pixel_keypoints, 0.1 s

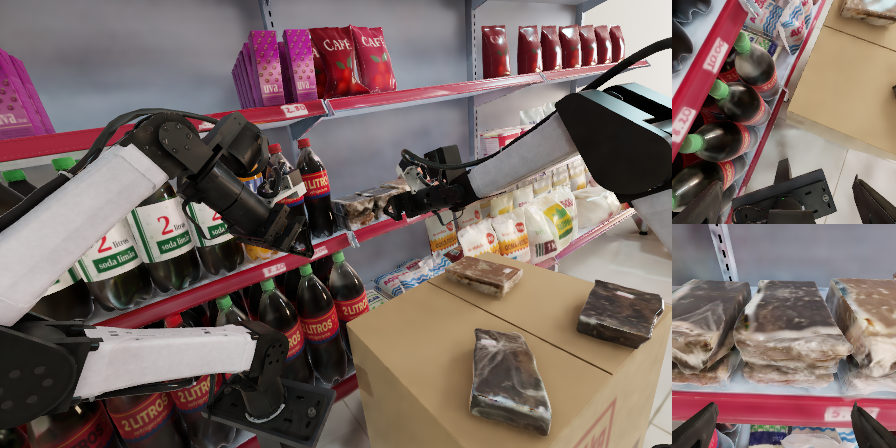R 177 -50 744, -39 8 92, 87 -29 40, 92. L -84 43 482, 50 57 65, 77 6 -64, 92. Camera 827, -18 -94 -30

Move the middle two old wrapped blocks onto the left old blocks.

R588473543544491538574474536 L405474500
